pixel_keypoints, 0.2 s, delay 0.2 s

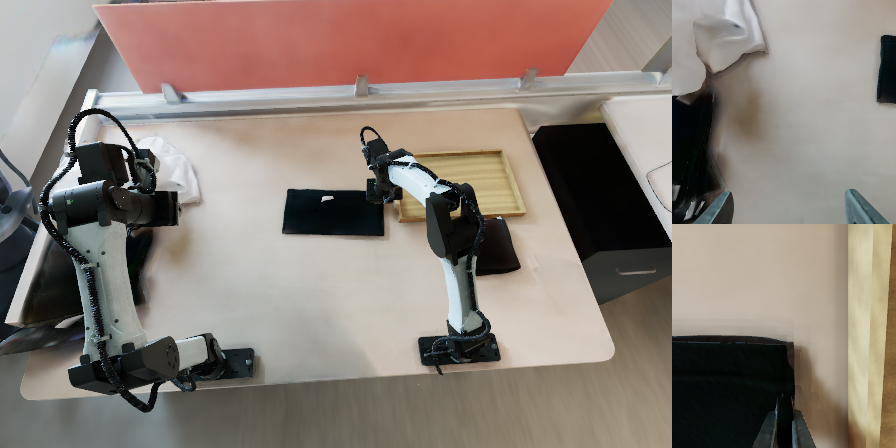R 144 -76 1086, 6 28 96, 100 0 -6, 9. L -369 -29 745, -4 -1 100, 100 -4 4, 65. Camera 956, 0 -47 -88

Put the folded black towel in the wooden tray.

R566412446559432455566431455 L298477500349479500306481500
